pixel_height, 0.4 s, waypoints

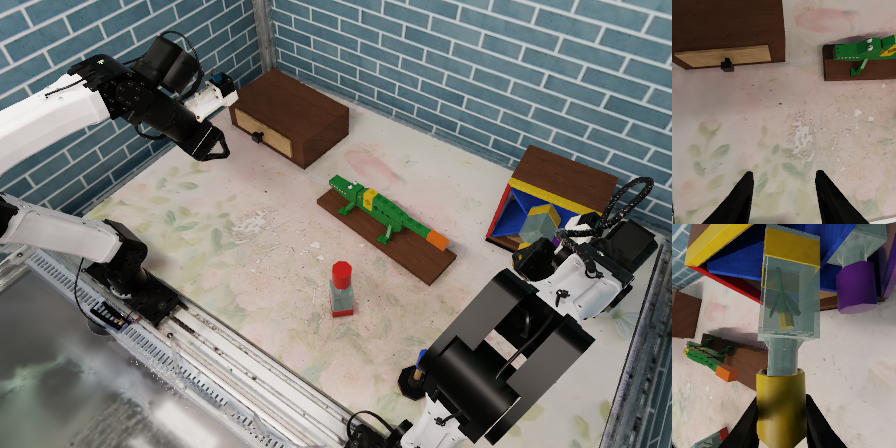R 325 673 448, -10 69 72, 74 53 -41, 33. L -230 602 663, 37 85 38, 71 0 -70, 50. Camera 817, 0 78 62, 100 0 0

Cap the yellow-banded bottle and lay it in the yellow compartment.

R533247144500501500482 L215146215500500500501
